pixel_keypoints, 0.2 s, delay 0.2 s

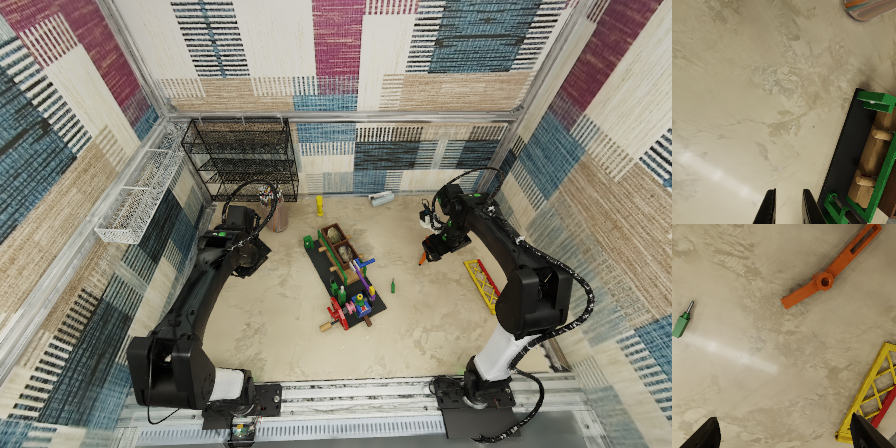R 317 87 862, 1 54 84, 89 -39 24, 78. L -222 106 814, 4 27 96, 68 -71 17, 16. Camera 889, 0 -63 -78

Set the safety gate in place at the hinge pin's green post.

R636520532608561526636543524 L409544500427550499420560501
